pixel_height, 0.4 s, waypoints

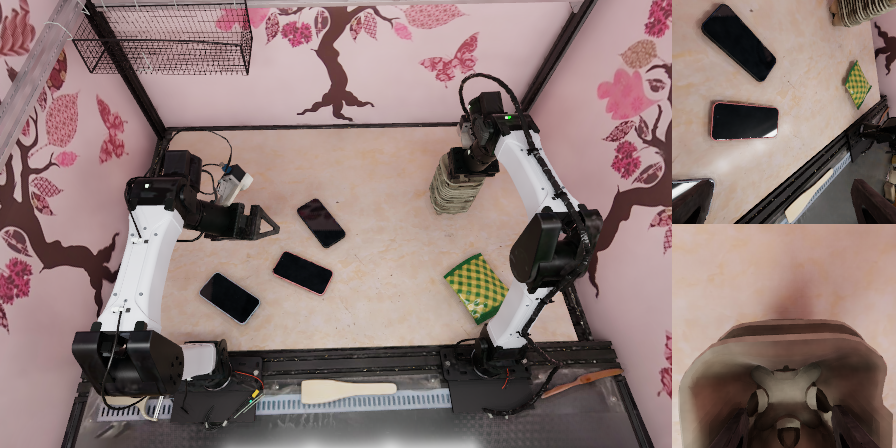R 318 741 563, 1 95 31, 100 -3 6, 54. L -161 680 367, 64 75 18, 77 -58 -27, 92. Camera 917, 0 87 49, 100 0 0

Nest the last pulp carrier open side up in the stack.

R460174162503500500510 L257230236501499500501
